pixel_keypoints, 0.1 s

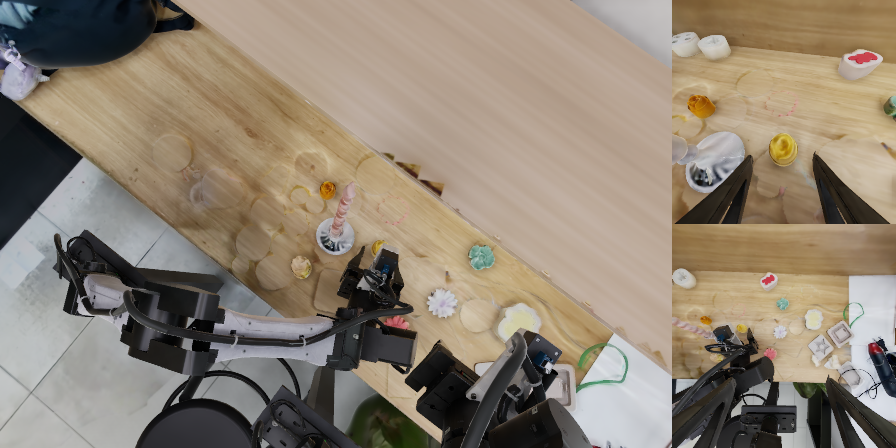R 164 180 534, 29 -25 92, 80 59 -9, 92. L 79 65 828, 29 -71 64, 93 37 -1, 60. Camera 868, 0 -14 -99

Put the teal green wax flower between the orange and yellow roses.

R634826499595677500674766499 L514650404554579418508556429
